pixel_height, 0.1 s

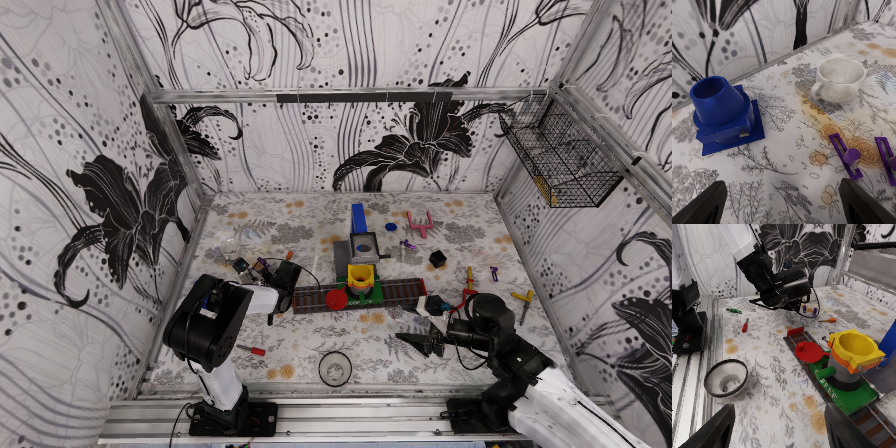R 151 702 292, -90 28 32, 33 0 94, 66. L -281 835 462, -74 46 50, 59 6 81, 81. Camera 897, -1 77 64, 100 1 0

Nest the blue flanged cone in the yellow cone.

R405322195500500500501 L230288062514483512501
